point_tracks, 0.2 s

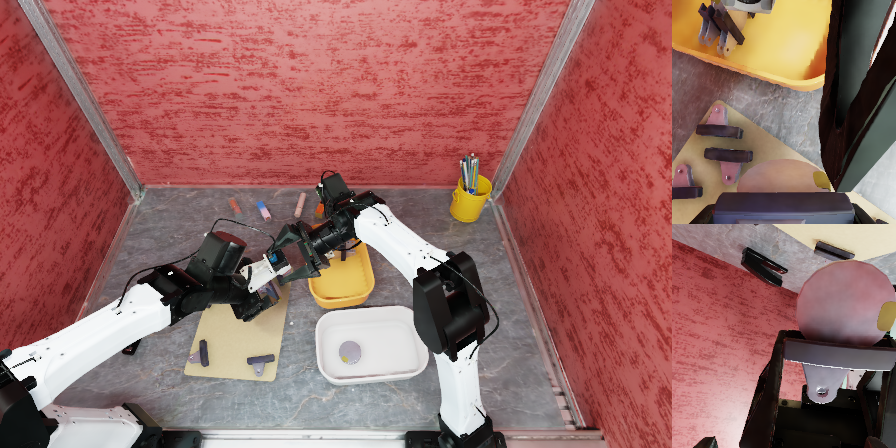R -116 84 796, -85 50 15, 44 84 -32, 65. L -150 140 813, 44 17 88, 49 78 -40, 59. Camera 888, 0 -63 -77
0: (329.3, 235.4, 0.777)
1: (272.8, 246.5, 0.809)
2: (288.7, 281.9, 0.782)
10: (227.0, 288.5, 0.708)
11: (273.9, 305.4, 0.798)
12: (258.5, 274.4, 0.829)

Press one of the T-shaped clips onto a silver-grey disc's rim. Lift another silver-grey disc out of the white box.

0: (340.1, 237.4, 0.790)
1: (293.2, 262.0, 0.829)
2: (302.1, 278.9, 0.810)
10: (228.7, 288.6, 0.710)
11: (274.4, 290.0, 0.807)
12: (262.7, 280.7, 0.824)
